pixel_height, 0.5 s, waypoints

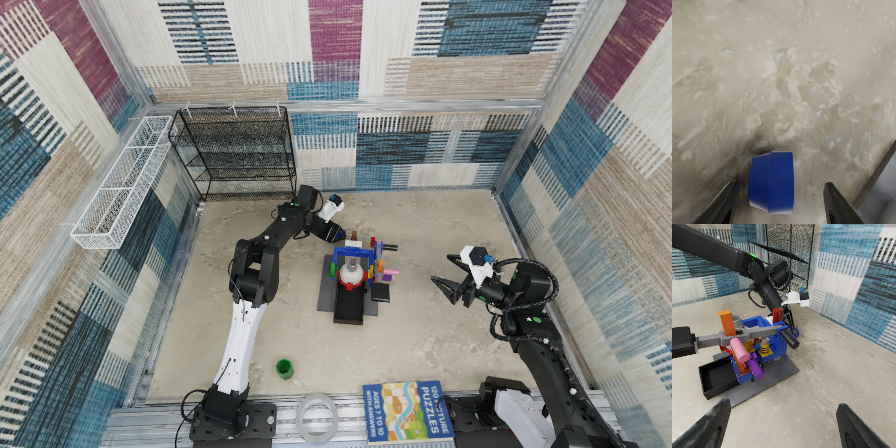R 250 691 399, -74 21 63, 65 1 76, 73. L -13 882 651, 62 75 24, 65 -32 -69, 58. Camera 915, -2 79 62, 100 2 0

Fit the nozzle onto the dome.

R444269223500499499499 L337233030501499501499
